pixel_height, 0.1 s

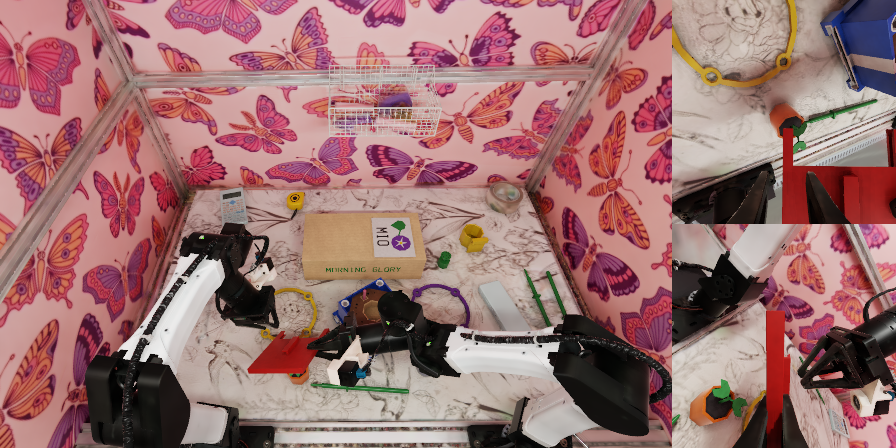R -51 699 263, -97 22 -8, -22 -75 62, 10. L -151 721 325, 37 92 -12, 92 -38 -11, 27. Camera 880, -1 77 64, 100 1 0

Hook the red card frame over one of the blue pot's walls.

R316348181496503496490 L253315176522508491501
